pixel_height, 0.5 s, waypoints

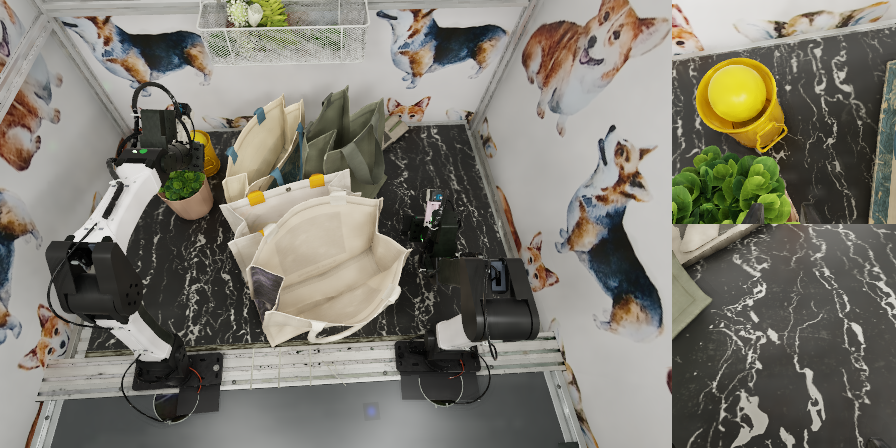R 247 859 510, -1 48 87, 100 4 -1, 91. L -355 711 603, -2 70 71, 99 10 -7, 20. Camera 921, 1 87 49, 100 -1 0

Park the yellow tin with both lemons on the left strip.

L201139186489506501499
